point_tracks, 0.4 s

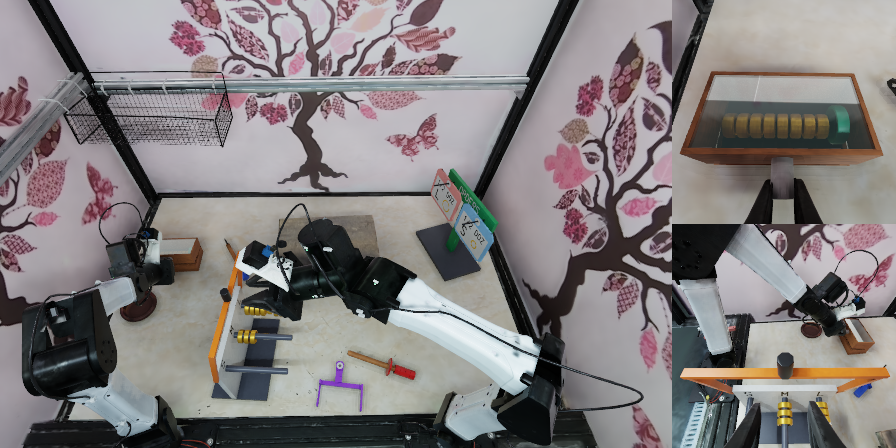R -149 122 611, -92 22 33, 5 -76 65, 34. L -476 117 969, -3 -11 99, 100 -5 3, 15. Camera 889, 0 -64 -77
0: (312.7, 281.6, 0.572)
1: (248.8, 307.0, 0.594)
2: (255.0, 279.6, 0.629)
10: (144.4, 276.6, 0.850)
11: (173.0, 265.3, 0.969)
12: (160.3, 265.9, 0.968)

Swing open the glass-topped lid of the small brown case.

0: (312.7, 281.7, 0.572)
1: (248.8, 306.9, 0.594)
2: (254.9, 279.6, 0.629)
10: (142.2, 255.8, 0.839)
11: (171.1, 250.9, 0.959)
12: (158.8, 251.3, 0.958)
